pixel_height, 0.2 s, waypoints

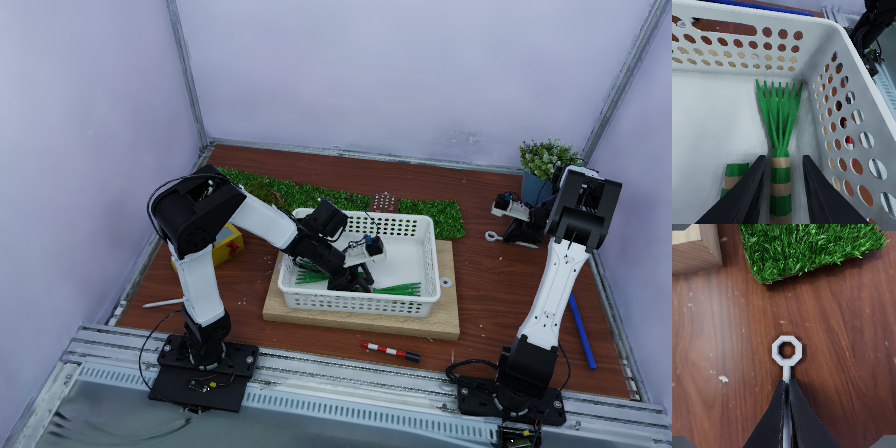R 464 868 827, -50 85 15, 31 1 95, 8. L 84 820 624, 76 63 -17, -12 -13 -99, 40. Camera 882, 1 71 71, 100 -1 0

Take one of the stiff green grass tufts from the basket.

R508238014500500499492 L370289050502496501501
